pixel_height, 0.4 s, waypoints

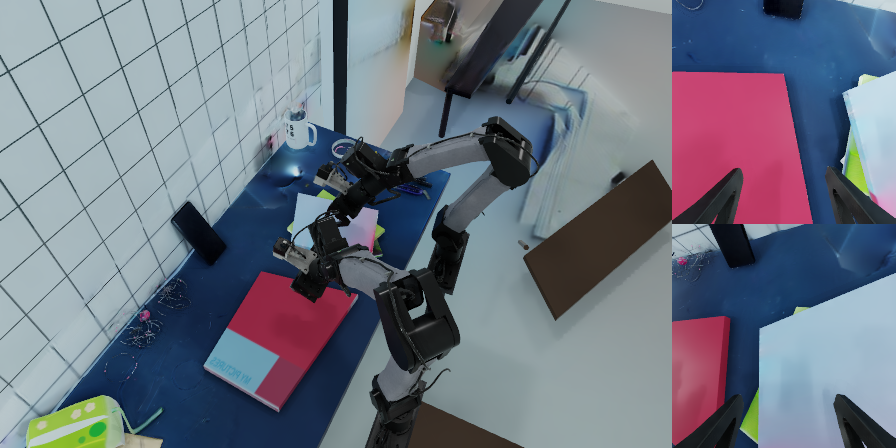R -17 945 874, -67 74 0, 32 30 90, 76. L -79 947 687, -46 78 42, 44 -21 87, 71. Camera 1050, 0 74 67, 100 0 0

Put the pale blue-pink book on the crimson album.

R343186113516492494501 L327229108491477508501
